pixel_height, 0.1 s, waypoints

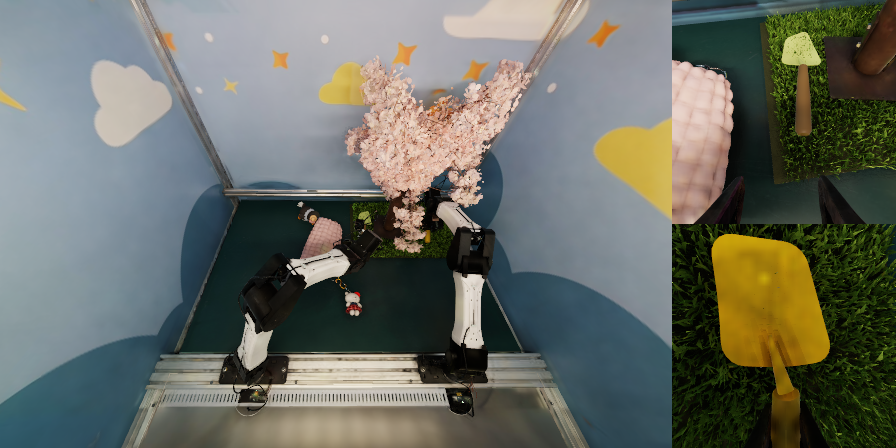R 454 767 613, 28 92 27, 94 -21 -27, 19. L 91 692 461, 10 66 75, 99 1 -14, 53. Camera 799, 1 77 64, 100 -1 0

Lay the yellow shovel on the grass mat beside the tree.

R428228032500501499535 L356245106499499500501
